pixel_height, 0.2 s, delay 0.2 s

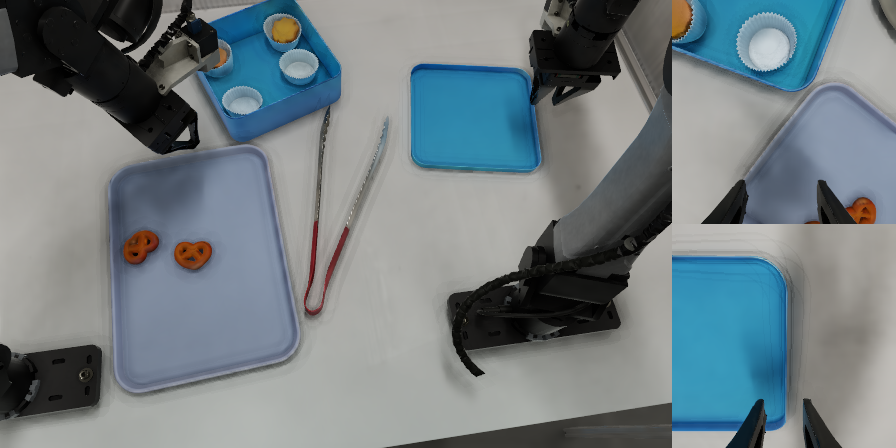R 296 540 430, -1 100 0, 100 1 -5, 28. L -199 505 350, 18 96 22, 75 1 -66, 51. Camera 597, 0 92 40, 100 0 0

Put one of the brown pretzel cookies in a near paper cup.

R546097057500500500501 L127219068489521511504
